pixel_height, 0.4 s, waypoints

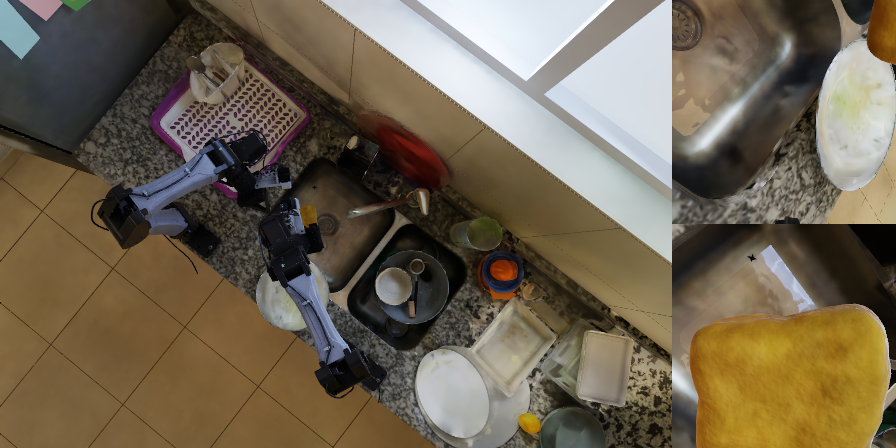R -72 1161 63, 20 90 39, 93 -29 20, 50. L -186 1186 124, 42 71 -56, 14 -67 -73, 0. Camera 1473, 0 100 7, 100 0 0

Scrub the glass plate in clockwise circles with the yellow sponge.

R302280305501567520461 L260245249475483514500
